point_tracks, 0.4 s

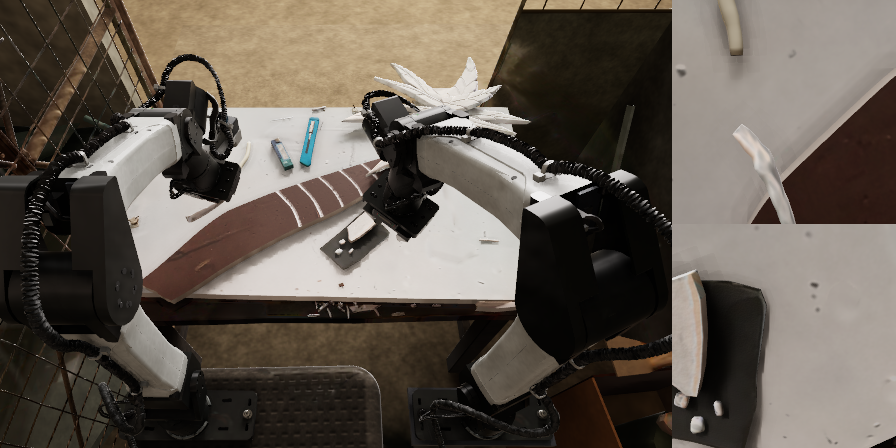R 94 6 726, -5 46 89, 77 59 -26, 40. L -205 -57 784, 10 26 96, 96 24 -16, 3. Camera 705, -1 -55 -84
0: (405.1, 190.1, 0.620)
1: (377.4, 217.0, 0.734)
2: (406.1, 238.2, 0.718)
10: (196.4, 167.6, 0.669)
11: (229.0, 194.3, 0.782)
12: (217.6, 191.4, 0.786)

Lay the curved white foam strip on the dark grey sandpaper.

0: (445.7, 193.2, 0.610)
1: (411.3, 227.1, 0.720)
2: (444.4, 244.2, 0.705)
10: (227.8, 176.3, 0.655)
11: (258.5, 201.2, 0.768)
12: (248.5, 198.1, 0.772)
